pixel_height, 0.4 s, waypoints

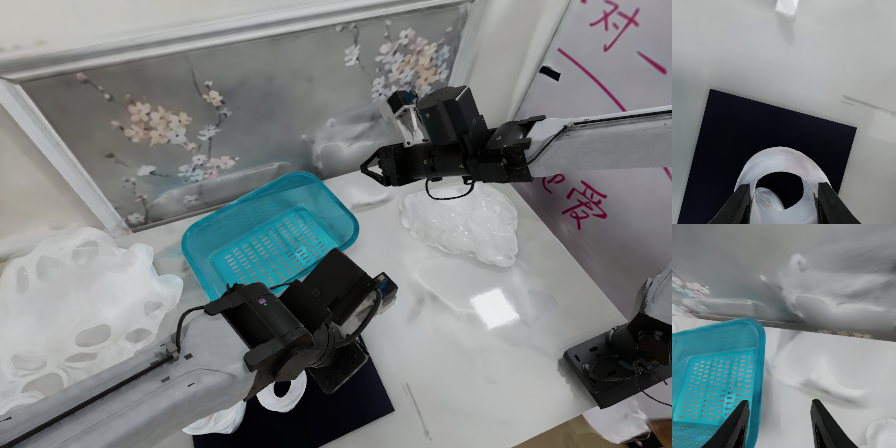R 72 503 488, -66 59 46, 73 37 57, 47. L 10 546 171, 31 92 23, 60 0 -80, 43. Camera 655, 0 82 58, 100 0 0

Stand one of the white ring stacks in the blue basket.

R382170144498501496501 L342345116501500499495
